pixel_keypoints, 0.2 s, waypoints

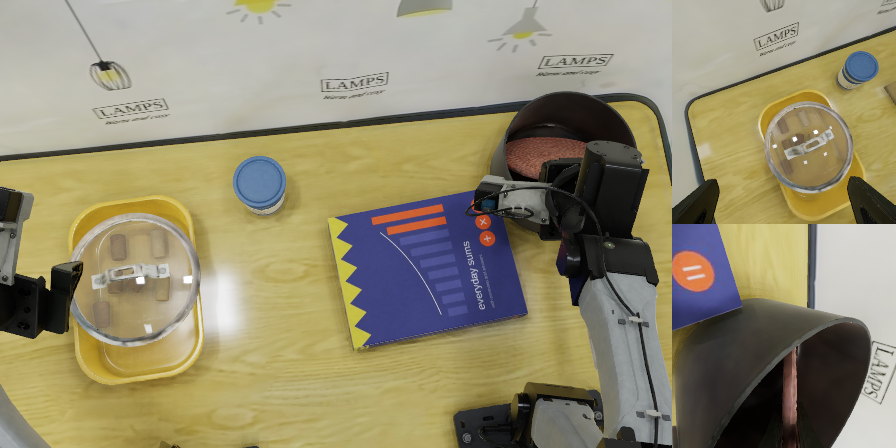R 282 -64 989, -1 -44 90, -1 -90 -44, 9. L -322 39 810, 15 -38 91, 97 24 -7, 92. Camera 1056, 0 -24 -97

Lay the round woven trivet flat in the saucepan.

R750460492721444499724401500 L140636500252575500153535500
